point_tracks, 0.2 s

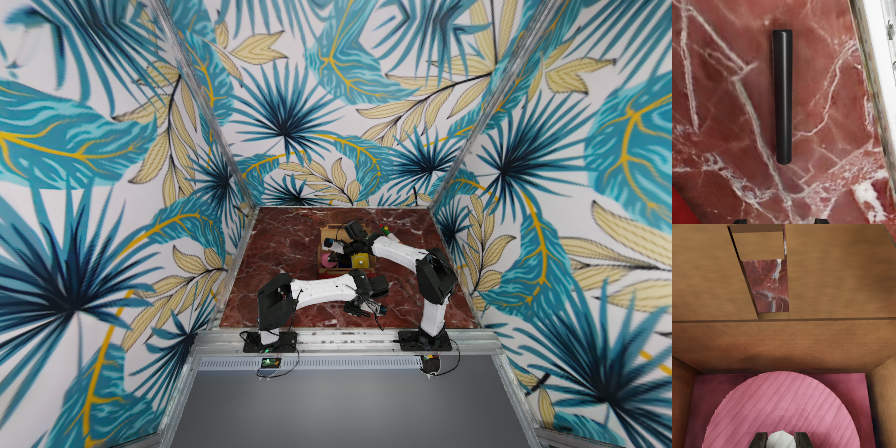R -24 157 849, -75 43 49, 0 -75 66, 13. L 73 326 758, 1 57 82, -34 77 -54, 30. Camera 890, 2 -63 -78
0: (351.8, 248.9, 0.789)
1: (330.6, 262.0, 0.838)
2: (330.8, 255.5, 0.860)
10: (356.6, 297.3, 0.660)
11: (352.3, 311.3, 0.744)
12: (356.0, 298.7, 0.771)

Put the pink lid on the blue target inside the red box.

0: (351.8, 249.6, 0.791)
1: (330.6, 262.2, 0.840)
2: (330.7, 256.9, 0.859)
10: (356.6, 297.4, 0.659)
11: (352.4, 311.3, 0.744)
12: (356.0, 298.8, 0.771)
